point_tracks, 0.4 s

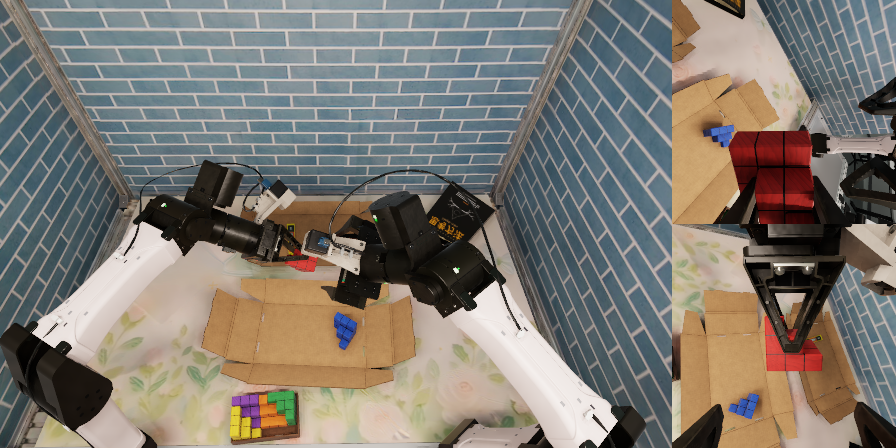R -2 64 668, -63 5 77, 23 -94 25, 90. L -69 55 716, 85 33 41, 46 -11 -88, 35. Camera 895, 0 -64 -77
0: (386.4, 263.8, 0.576)
1: (327.0, 293.5, 0.655)
2: (342.2, 231.2, 0.682)
10: (235.4, 233.5, 0.667)
11: (304.3, 253.7, 0.691)
12: (292.8, 255.0, 0.740)

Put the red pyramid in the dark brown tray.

0: (374.8, 261.9, 0.597)
1: (316.7, 290.6, 0.673)
2: (332.3, 229.7, 0.701)
10: (234.2, 233.3, 0.664)
11: (302.9, 253.3, 0.691)
12: (292.7, 254.3, 0.735)
